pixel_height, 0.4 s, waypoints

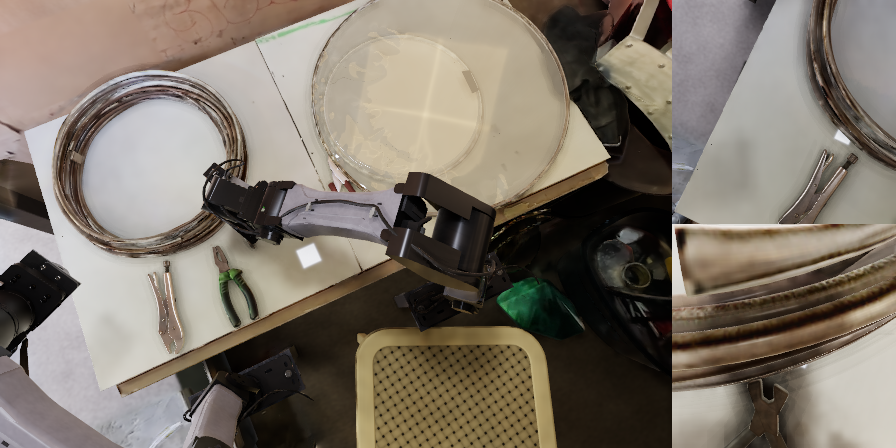R -169 760 198, -34 89 30, 64 -2 77, 43. L -409 539 21, -34 90 29, 65 0 76, 80. Camera 796, 0 98 21, 100 0 0

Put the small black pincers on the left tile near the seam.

R248213011495498496501 L036294257500500500501
